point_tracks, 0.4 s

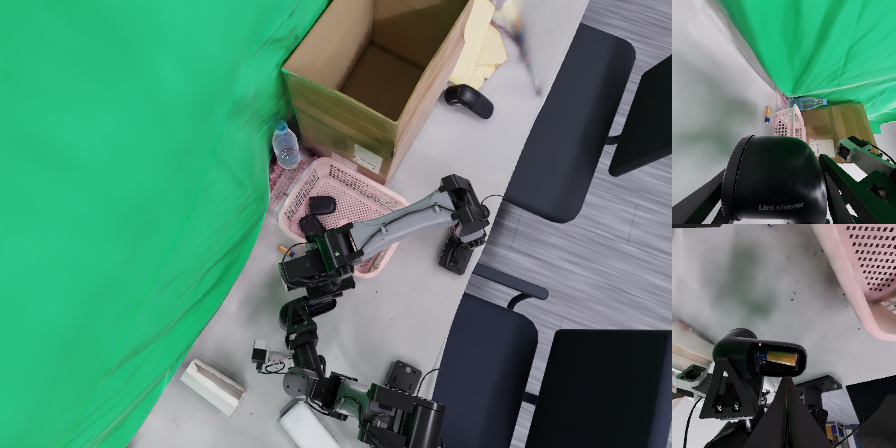R -24 159 1041, -9 50 86, 93 -26 25, 0. L -102 209 1081, -32 -83 46, 14 -52 -84, 76. Camera 1200, 0 -27 -96
0: (329.7, 273.1, 0.938)
1: (321.3, 296.3, 1.039)
2: (329.7, 293.7, 1.044)
10: (307.2, 363.3, 1.025)
11: (293.6, 305.9, 1.041)
12: (291.3, 320.8, 1.121)

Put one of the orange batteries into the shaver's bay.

0: (330.0, 273.0, 0.939)
1: (322.4, 295.8, 1.040)
2: (330.8, 293.1, 1.045)
10: (307.1, 363.3, 1.025)
11: (293.0, 309.2, 1.058)
12: (291.7, 317.7, 1.104)
